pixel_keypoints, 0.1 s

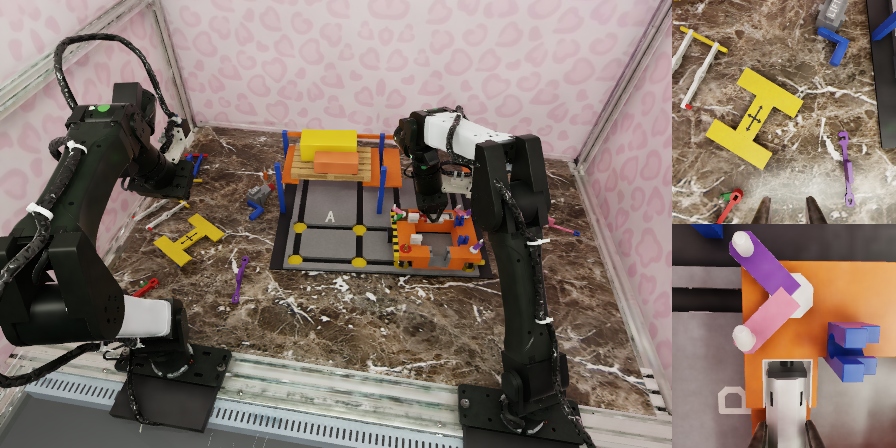R 224 -20 947, 27 66 70, -3 73 -68, 20. L -294 -56 779, 7 30 95, 99 12 -11, 20. Camera 746, 0 -67 -74

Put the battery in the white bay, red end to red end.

R591429499595476503598499495 L314415500354457500337454500
